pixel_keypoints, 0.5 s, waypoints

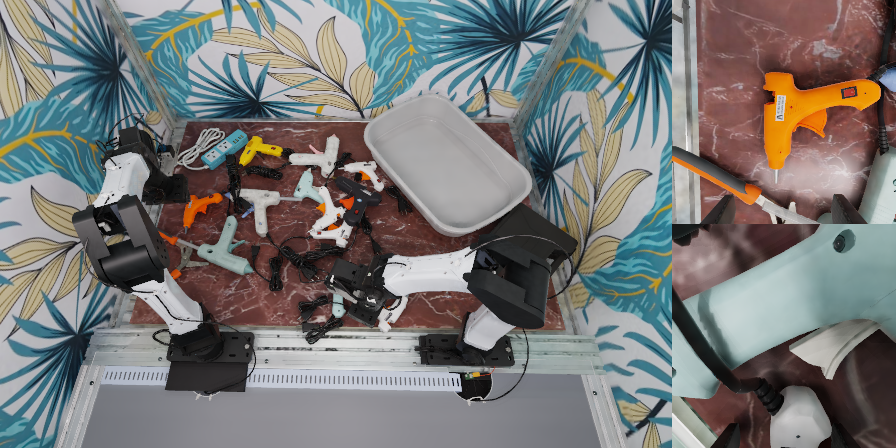R 74 216 925, -5 46 89, 46 -77 43, 52. L -420 -67 972, 0 25 97, 100 -6 1, 54. Camera 928, -2 -49 -87

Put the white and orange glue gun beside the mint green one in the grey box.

R535605504526630516529619492 L321438500358461500326464500
